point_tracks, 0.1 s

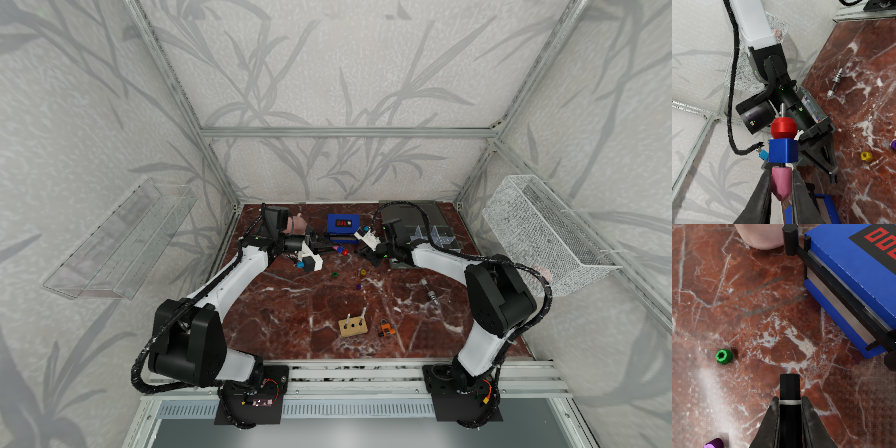R 97 113 827, -66 17 73, 53 -58 62, 14. L -8 69 644, 98 11 17, -17 91 38, 13. Camera 798, -1 -63 -77
0: (386.7, 250.6, 0.739)
1: (358.9, 256.0, 0.816)
2: (362.9, 250.3, 0.837)
10: (293.1, 243.2, 0.623)
11: (332.5, 251.7, 0.650)
12: (334.3, 242.2, 0.637)

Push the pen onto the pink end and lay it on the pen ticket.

0: (395.4, 251.2, 0.651)
1: (362.3, 258.2, 0.721)
2: (365.0, 255.5, 0.736)
10: (293.1, 243.1, 0.623)
11: (332.8, 249.8, 0.647)
12: (333.9, 244.1, 0.640)
